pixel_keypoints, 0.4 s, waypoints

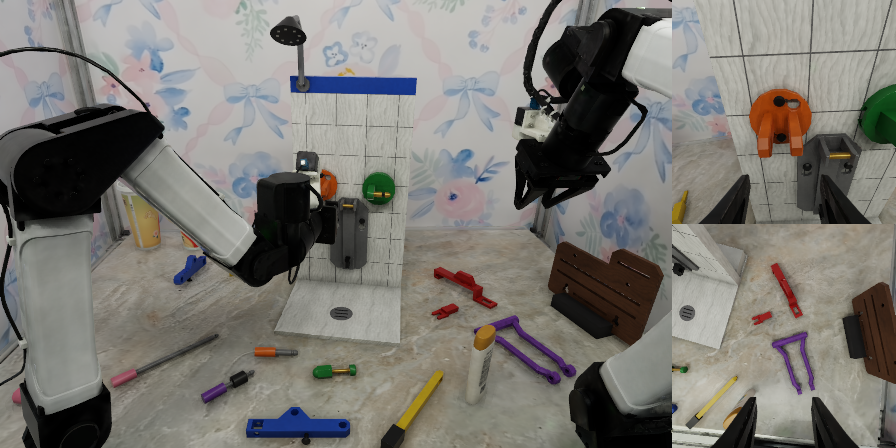R 290 -35 612, -7 63 78, 99 -4 13, 39. L -36 -31 764, 17 -35 92, 98 10 -15, 51. Camera 484, 1 -92 -40

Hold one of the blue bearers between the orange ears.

R740367500676465500717463501 L419531382478534388446511409
